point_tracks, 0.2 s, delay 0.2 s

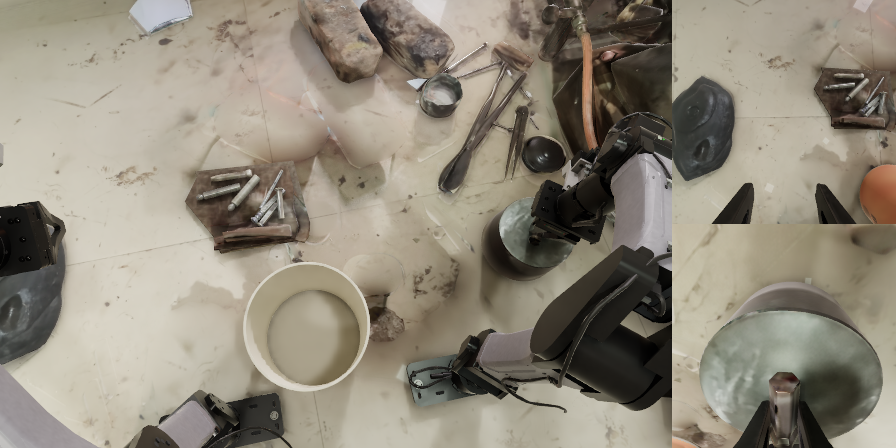R 349 8 724, -8 32 94, 89 44 -8, 20. L -351 8 498, -9 -15 98, 98 -17 7, 45. Camera 787, 0 -33 -94
0: (585.7, 202.7, 0.611)
1: (530.4, 223.8, 0.726)
2: (552.2, 234.1, 0.723)
10: (-46.0, 254.2, 0.380)
11: (63.8, 226.4, 0.500)
12: (6.3, 236.0, 0.496)

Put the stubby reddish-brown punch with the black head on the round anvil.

0: (586.4, 202.7, 0.609)
1: (536.5, 226.0, 0.723)
2: (547.5, 231.2, 0.722)
10: (-46.0, 254.3, 0.380)
11: (64.1, 226.5, 0.500)
12: (5.6, 236.2, 0.496)
